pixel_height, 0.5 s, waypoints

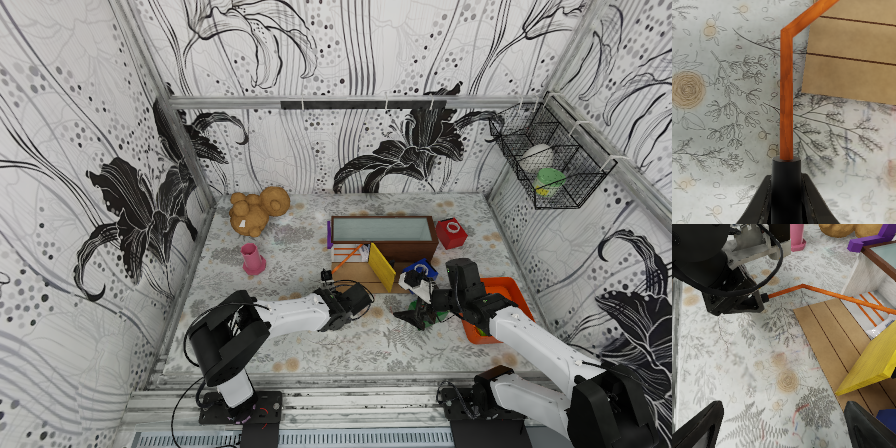R 178 769 373, -78 56 28, 34 0 94, 88. L -21 862 384, -8 87 48, 99 1 15, 17. Camera 908, 0 77 64, 100 0 0

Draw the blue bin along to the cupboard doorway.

R402300140500500500501 L332317039498484506483
